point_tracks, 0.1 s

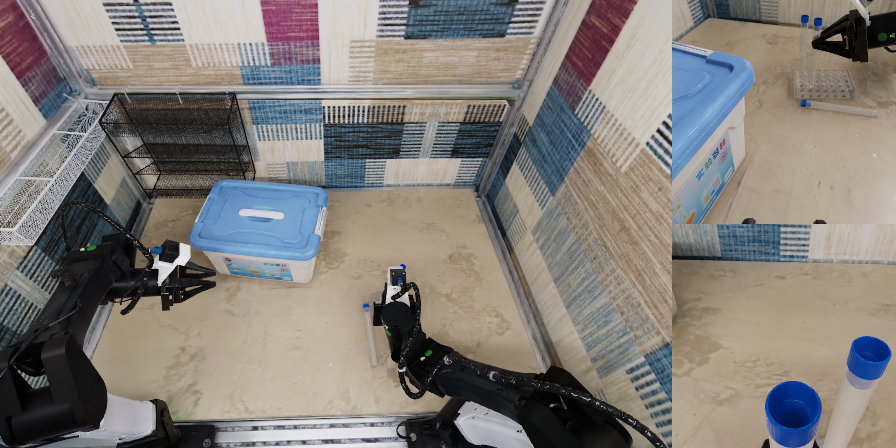R 130 153 850, -3 -54 84, 100 -4 0, 13. L -268 116 745, 92 1 39, 26 74 -62, 25. Camera 886, 0 -63 -77
0: (398.9, 326.9, 0.749)
1: (383.1, 287.9, 0.850)
2: (397.1, 287.3, 0.850)
10: (144.4, 282.4, 0.698)
11: (209.2, 288.3, 0.732)
12: (208.5, 270.5, 0.759)

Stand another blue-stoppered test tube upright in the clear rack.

0: (398.8, 328.0, 0.754)
1: (385.9, 288.8, 0.855)
2: (394.2, 288.5, 0.855)
10: (144.3, 282.3, 0.698)
11: (209.2, 288.4, 0.732)
12: (208.4, 270.3, 0.760)
